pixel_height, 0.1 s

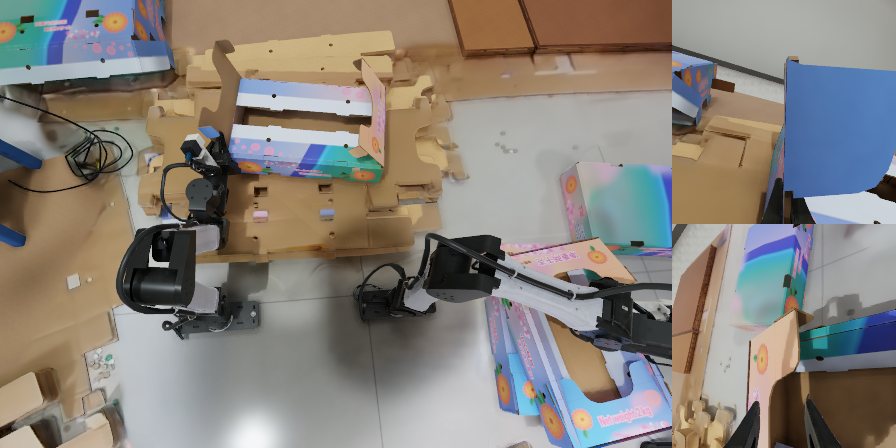R 586 764 160, 58 60 55, 13 60 -79, 30. L -261 789 529, 2 -14 99, 95 -30 -6, 3. Camera 1017, 3 93 36, 100 -3 0

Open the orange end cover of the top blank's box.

R615285269525497501507 L219137228500500500497
